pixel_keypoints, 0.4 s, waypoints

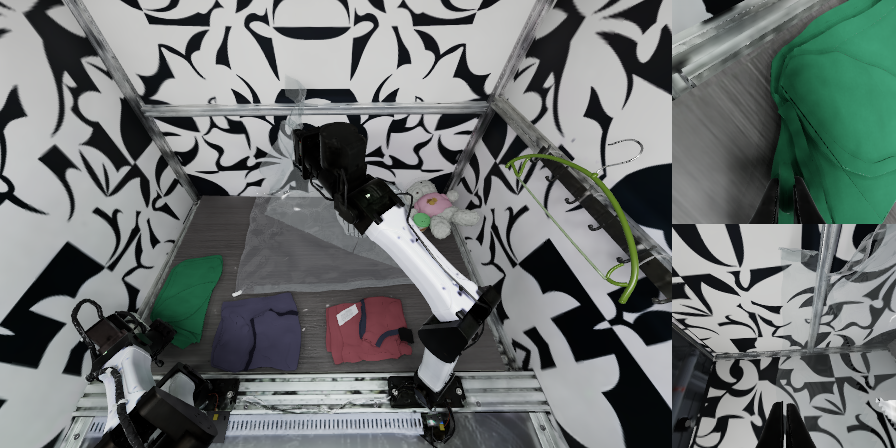R -83 -196 531, -52 -68 52, -8 65 76, 1. L -509 330 717, -26 21 94, 59 -74 32, 9. Camera 801, 0 -63 -78

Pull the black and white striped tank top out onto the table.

R489412500463363504463372495 L306654463335629475320653464
